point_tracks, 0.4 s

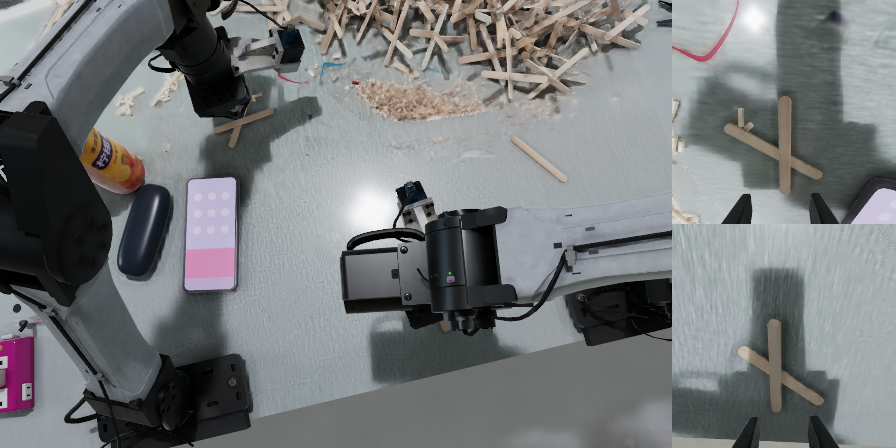R 126 79 627, 12 20 97, 94 -34 -4, 30. L -141 -166 715, 11 22 97, 31 92 -24, 35. Camera 707, -11 -20 -97
0: (451.1, 280.4, 0.510)
1: (421.9, 297.2, 0.628)
2: (461.5, 283.2, 0.626)
10: (201.0, 54.9, 0.599)
11: (237.7, 119.3, 0.708)
12: (227.2, 84.8, 0.722)

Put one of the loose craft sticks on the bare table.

0: (452.0, 309.4, 0.524)
1: (428.1, 318.8, 0.642)
2: (458.0, 308.6, 0.640)
10: (201.2, 54.7, 0.599)
11: (237.9, 118.8, 0.708)
12: (227.5, 84.9, 0.722)
